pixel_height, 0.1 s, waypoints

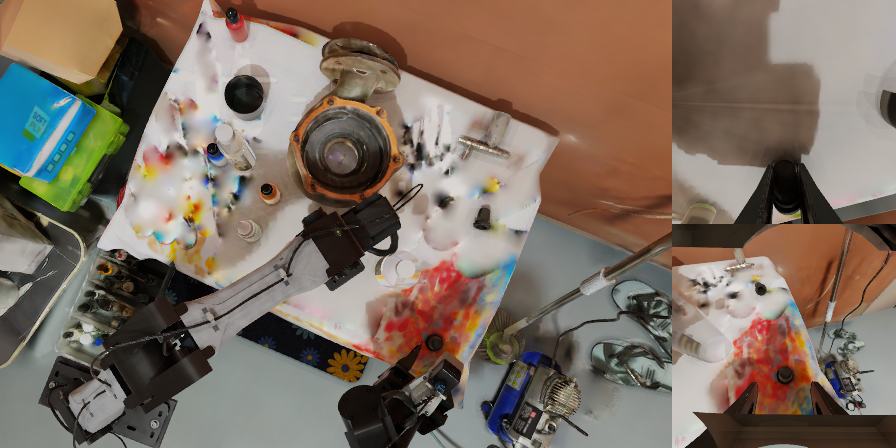R 150 886 -124, 52 59 62, 77 -1 -64, 54. L -7 957 41, -3 100 -1, 56 1 -83, 23. Camera 972, 1 100 10, 100 -1 0

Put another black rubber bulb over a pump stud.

R431363086499500501500 L330251063507500492497
